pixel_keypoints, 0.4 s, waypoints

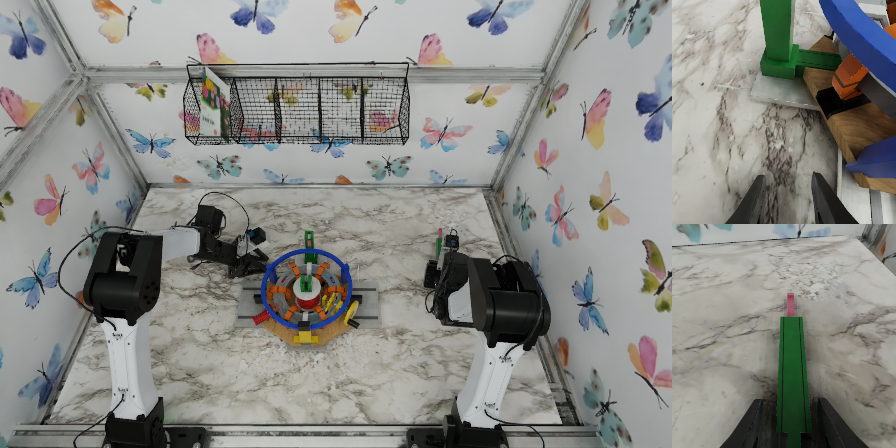R 289 110 1022, 14 -34 93, 99 12 -10, 42. L -196 108 1008, 77 29 57, 17 76 -62, 35. Camera 883, 0 -63 -78

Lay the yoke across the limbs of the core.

R610582523592549520617555519 L387543500429574498428545503
